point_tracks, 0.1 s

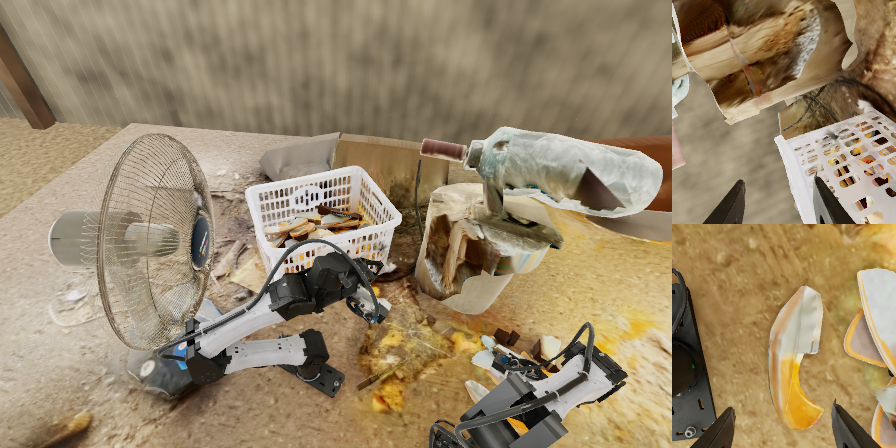R 416 415 795, -27 55 79, 64 -51 57, 61. L 99 118 861, 73 -19 65, -38 68 63, 42. Camera 951, 0 -74 -67
0: (554.4, 393.7, 0.700)
1: (508.3, 416.3, 0.772)
2: (520.3, 388.1, 0.818)
10: (340.6, 285.7, 0.783)
11: (369.7, 277.9, 0.880)
12: (380.7, 263.5, 0.841)

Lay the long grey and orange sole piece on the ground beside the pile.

done
